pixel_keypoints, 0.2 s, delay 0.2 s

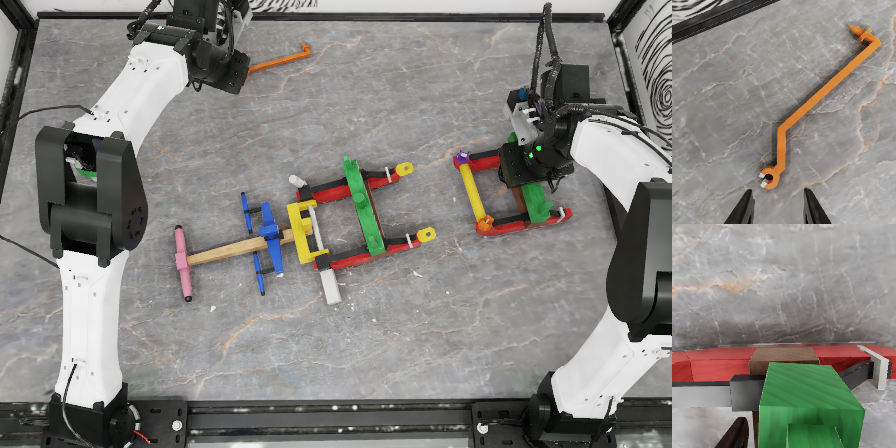R 300 -87 914, -6 13 99, 98 -19 9, 43. L -179 -266 954, 18 -14 97, 92 39 -11, 30. Camera 853, 2 -36 -93

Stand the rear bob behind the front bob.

R733373397673412409715401412 L370258500410279500387266500
